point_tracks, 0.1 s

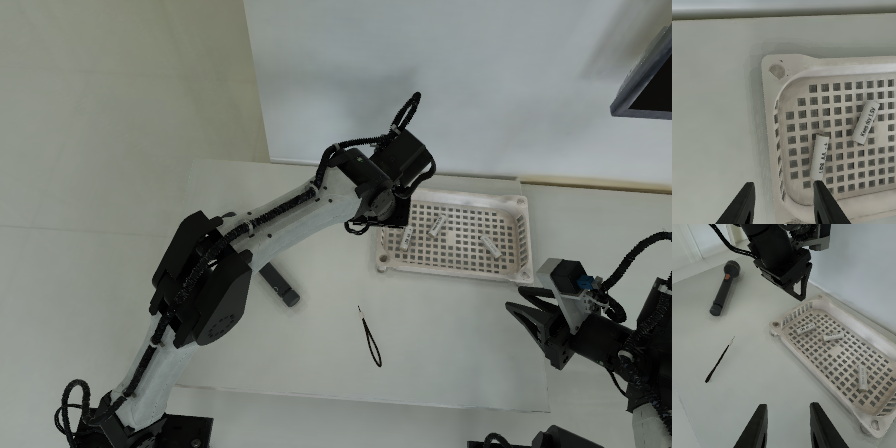R 260 108 714, -64 -33 69, 70 -62 35, 28. L 85 -20 901, 20 14 97, 97 9 -21, 38. Camera 874, 2 -46 -89
0: (606.3, 343.0, 0.630)
1: (510.4, 312.4, 0.705)
2: (530.0, 289.6, 0.722)
10: (375.3, 200.5, 0.785)
11: (400.0, 214.0, 0.895)
12: (367.5, 211.3, 0.908)

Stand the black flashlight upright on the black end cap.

0: (606.4, 342.9, 0.630)
1: (510.5, 312.3, 0.705)
2: (529.9, 289.7, 0.722)
10: (352.1, 197.9, 0.787)
11: (377.3, 218.1, 0.897)
12: (344.3, 219.3, 0.906)
